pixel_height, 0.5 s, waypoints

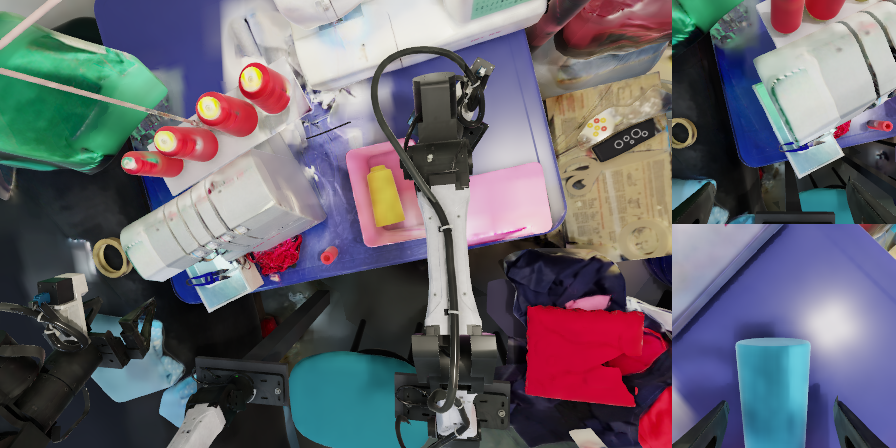R 19 788 116, 13 91 39, 87 9 -48, 74. L -465 530 -191, -2 89 46, 100 0 3, 92. Camera 839, -23 97 -10, 97 24 0

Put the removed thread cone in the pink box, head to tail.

R446118023500499499499 L122306309
